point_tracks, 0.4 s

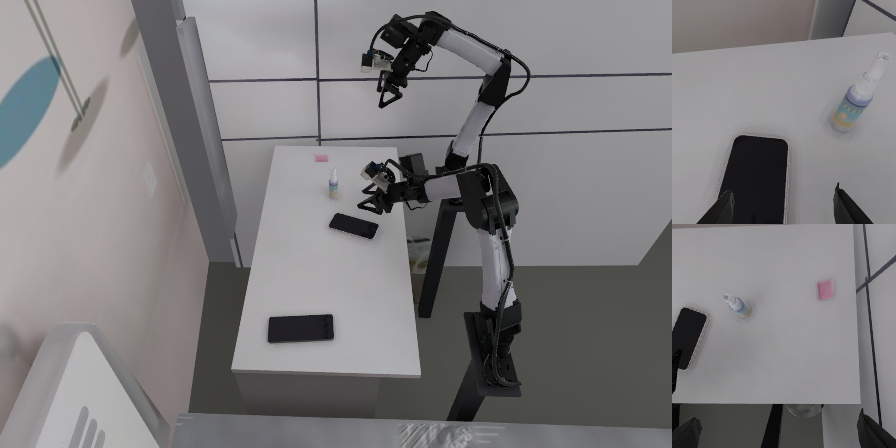R 138 -388 1404, -49 61 63, 3 -70 71, 92. L 84 -76 1387, -83 11 55, 32 -72 62, 57. Camera 1032, 0 -71 -71
0: (404.3, 63.4, 1.329)
1: (382.1, 105.7, 1.364)
2: (380.7, 87.0, 1.443)
10: (400.2, 192.6, 1.321)
11: (367.5, 189.9, 1.411)
12: (360.4, 207.4, 1.363)

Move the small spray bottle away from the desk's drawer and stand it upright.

10: (386.3, 183.9, 1.428)
11: (355.5, 177.6, 1.509)
12: (347.3, 192.0, 1.460)
